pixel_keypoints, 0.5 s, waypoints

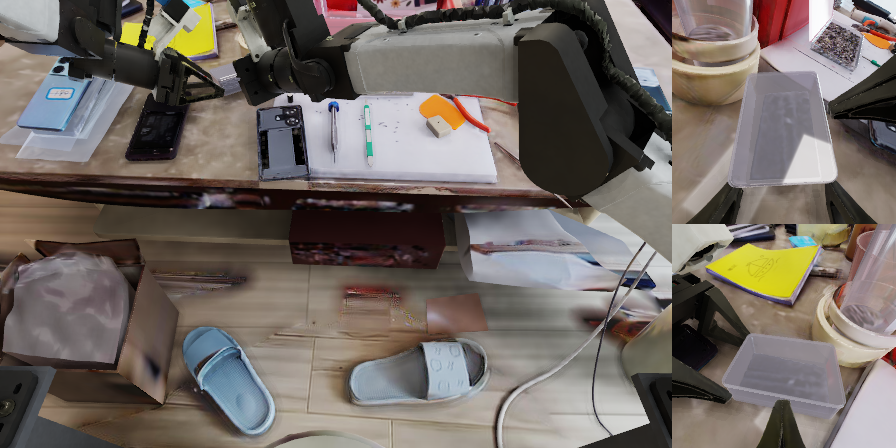R -133 -237 639, -54 -26 80, 79 -49 37, 1. L -205 -229 668, 84 7 54, 43 53 -73, 61. Camera 417, 0 -60 -80

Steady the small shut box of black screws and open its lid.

R448263491408264487416259485 L297271497382309490376296485
